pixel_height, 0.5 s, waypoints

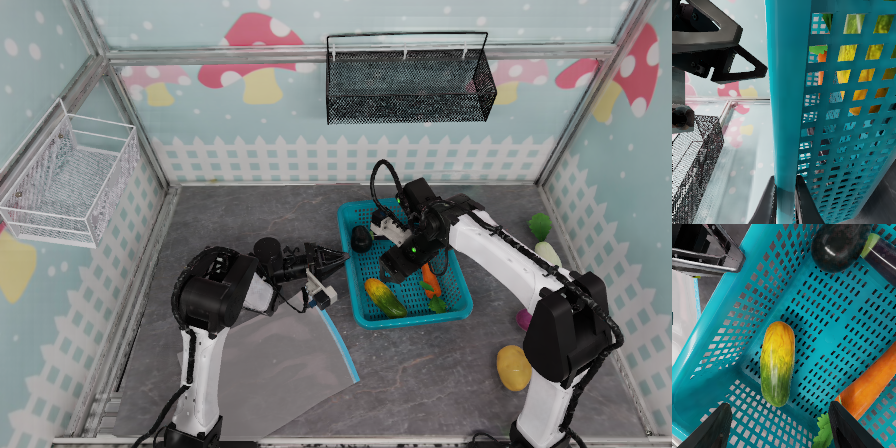R 128 743 472, -31 94 14, 73 14 67, 70. L 16 785 526, 97 0 23, 0 100 -1, 12. Camera 887, 0 78 63, 100 0 0

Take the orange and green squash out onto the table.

R385300027501510500501 L344258103500500500490
